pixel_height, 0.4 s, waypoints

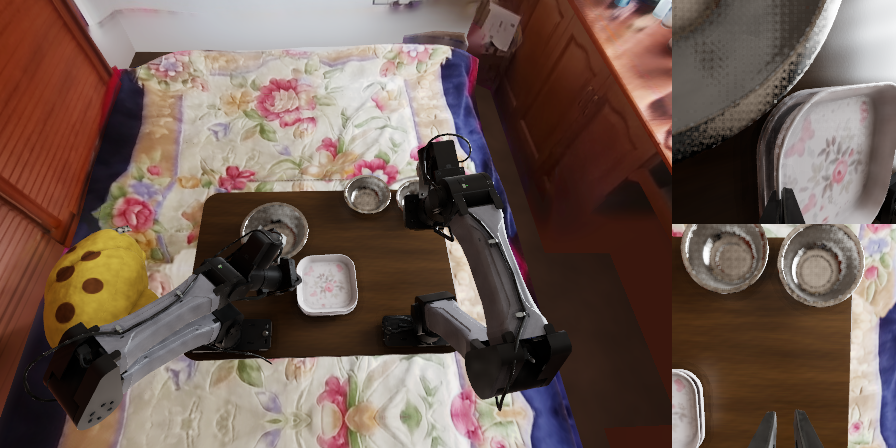R 191 687 399, 0 93 38, 100 -1 3, 13. L -84 845 314, 53 81 25, 83 -56 4, 2. Camera 890, 1 87 48, 100 -1 0

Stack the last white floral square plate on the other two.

R401218186492498510529 L293280056499500500511
